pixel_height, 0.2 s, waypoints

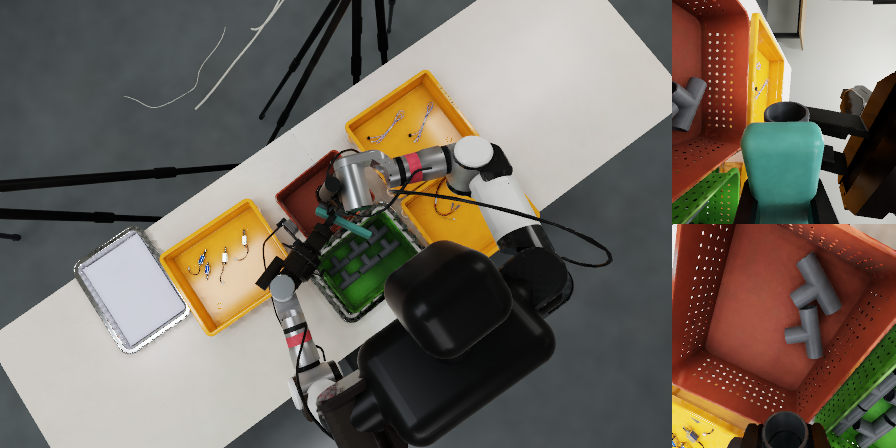R -3 1094 184, -15 99 -2, 90 13 -42, 22. L -16 1099 133, 40 18 90, 8 -98 16, 28. Camera 1271, 0 99 11, 100 0 0

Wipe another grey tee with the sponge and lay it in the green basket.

R335203178499500501478 L332220174500501500472
